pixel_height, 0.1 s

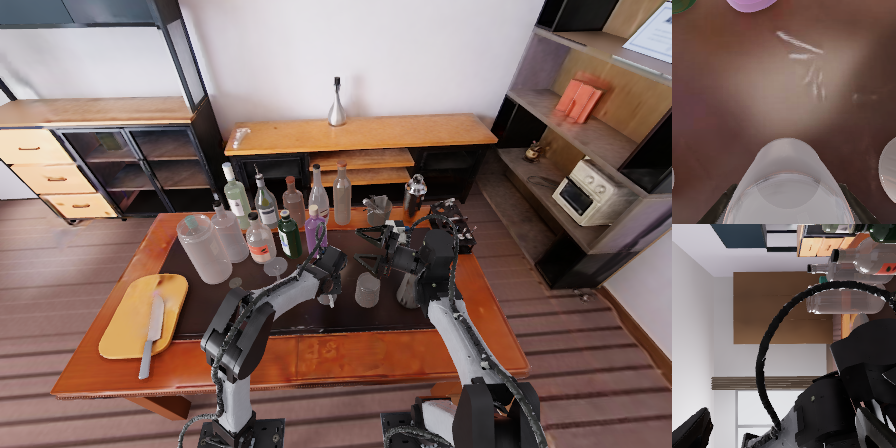R 55 524 438, -92 0 39, 0 100 -1, 93. L -39 798 497, 2 86 51, 100 -3 3, 61. Camera 872, 0 72 70, 100 0 0

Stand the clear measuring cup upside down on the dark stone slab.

R359245347500500500501 L323289059497498504460
